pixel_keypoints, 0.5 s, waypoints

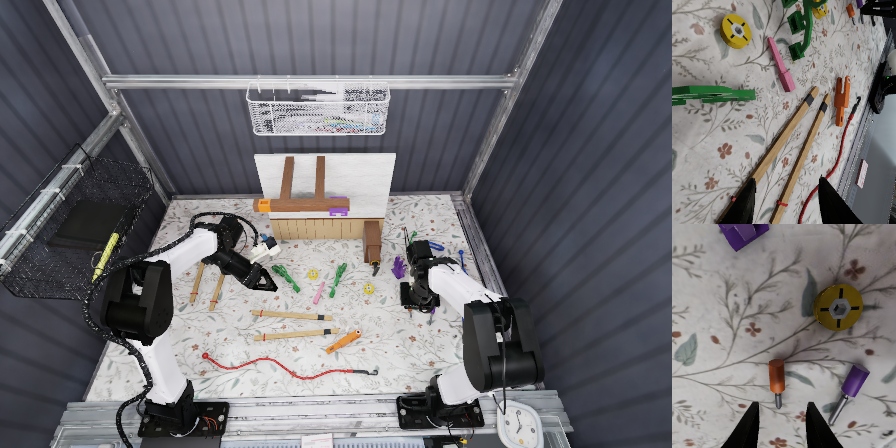R 225 232 908, 3 53 85, 100 3 -5, 30. L -185 175 885, 69 58 44, 51 5 -86, 40. Camera 891, 0 -64 -77

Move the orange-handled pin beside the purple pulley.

R586596500566615502586617502 L400559500438597496431589504
